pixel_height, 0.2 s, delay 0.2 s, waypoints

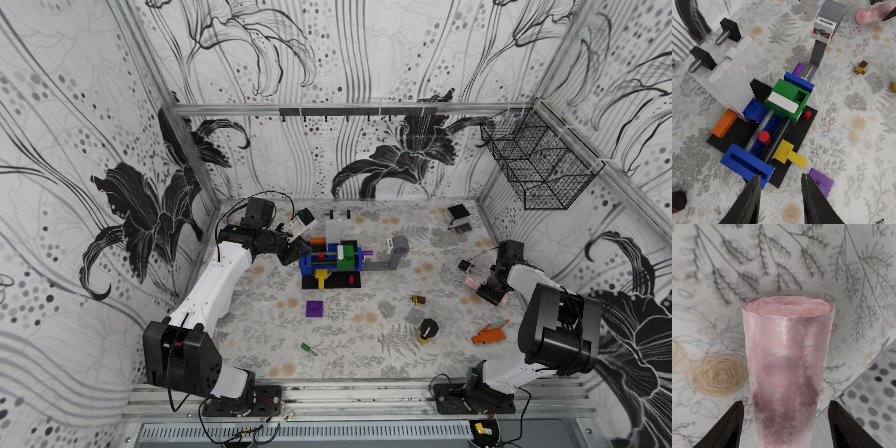R 499 851 436, 23 93 29, 60 -36 71, 64. L -91 658 466, 61 70 36, 51 0 -86, 29. Camera 895, 0 77 64, 100 1 0

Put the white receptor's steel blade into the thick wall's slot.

R502282104510488521506 L305247237500501500501
